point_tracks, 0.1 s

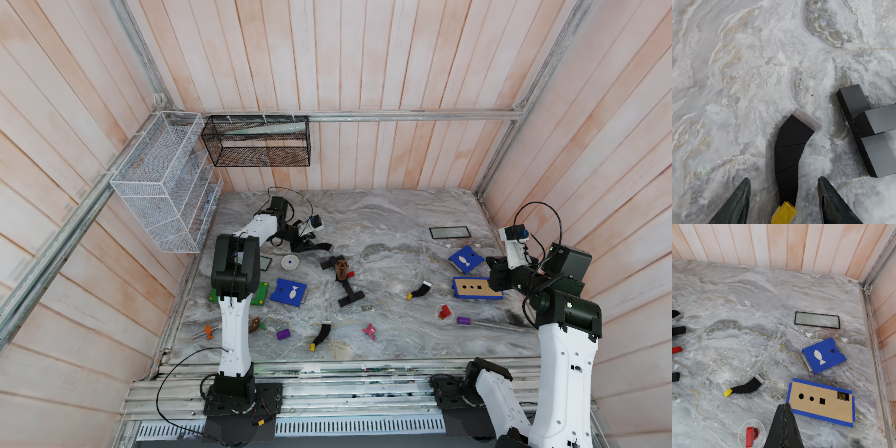R 386 91 703, -14 -27 95, 98 -15 11, 0. L -81 66 1028, 70 31 64, 20 78 -60, 47. Camera 880, 0 -63 -78
0: (528.5, 282.6, 0.589)
1: (486.7, 260.9, 0.702)
2: (494.1, 259.6, 0.704)
10: (287.3, 232.5, 0.950)
11: (315.4, 249.8, 1.007)
12: (312.5, 234.8, 1.048)

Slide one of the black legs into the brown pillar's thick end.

10: (290.1, 236.3, 0.972)
11: (317.2, 253.3, 1.029)
12: (314.2, 238.9, 1.070)
